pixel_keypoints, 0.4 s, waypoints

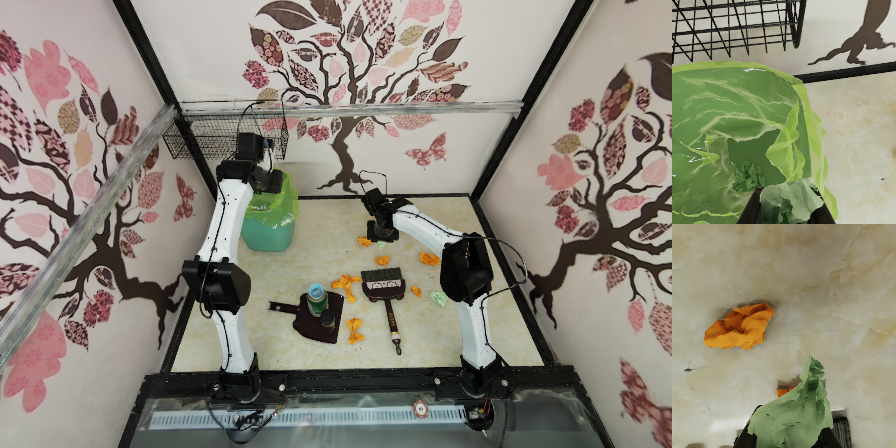R 159 48 965, 7 32 94, 100 2 -8, 28. L -197 -128 845, 9 -6 99, 99 12 -8, 25. Camera 888, -1 -63 -77

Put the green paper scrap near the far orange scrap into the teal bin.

R512516507509525509515526510 L406440556421445551415444546
